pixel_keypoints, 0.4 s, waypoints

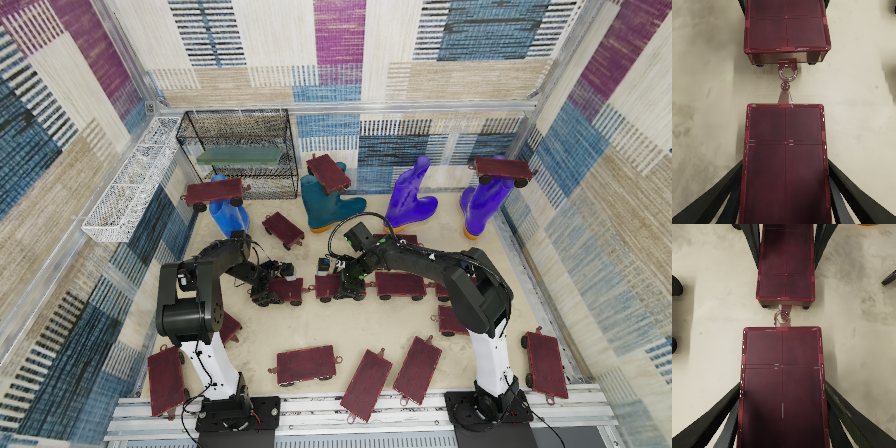R 2 184 908, -59 54 60, -6 -77 64, 75. L -167 200 921, 60 50 62, 2 77 -64, 75. Camera 879, -2 -63 -78

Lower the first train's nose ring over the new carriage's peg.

R525564502501609505499572497 L416573502445615506448578498
